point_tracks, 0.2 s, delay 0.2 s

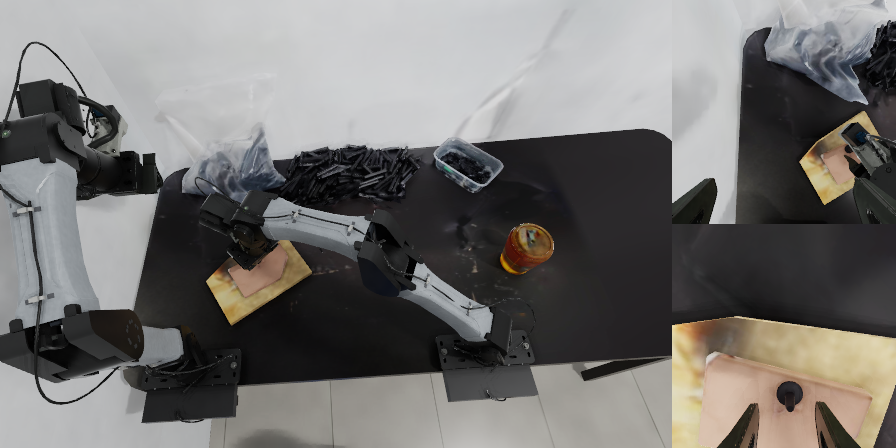R -193 72 890, -18 34 92, 67 -64 37, 40. L -369 -73 685, -1 8 100, 100 -10 2, 92. Camera 858, -1 -51 -86
0: (253.2, 238.9, 0.779)
1: (244.6, 263.0, 0.879)
2: (263.7, 246.0, 0.901)
10: (91.0, 168.7, 0.566)
11: (164.1, 180.7, 0.686)
12: (102.0, 186.5, 0.684)

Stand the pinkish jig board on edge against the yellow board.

0: (254.5, 241.2, 0.790)
1: (245.9, 264.6, 0.890)
2: (264.8, 248.0, 0.912)
